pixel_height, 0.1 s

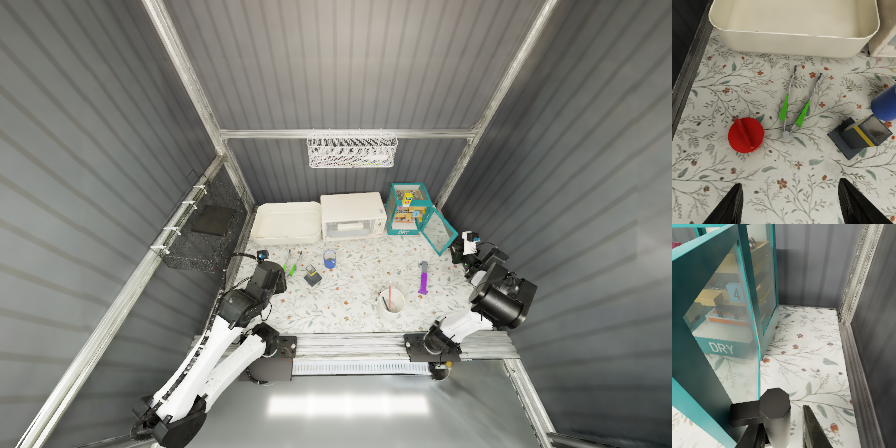R 519 741 490, -16 26 95, 99 0 17, 25. L -237 674 306, -11 71 69, 99 -1 17, 61. Camera 882, -1 77 63, 100 1 0

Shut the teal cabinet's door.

R453243141500500500495 L273277207500500500499
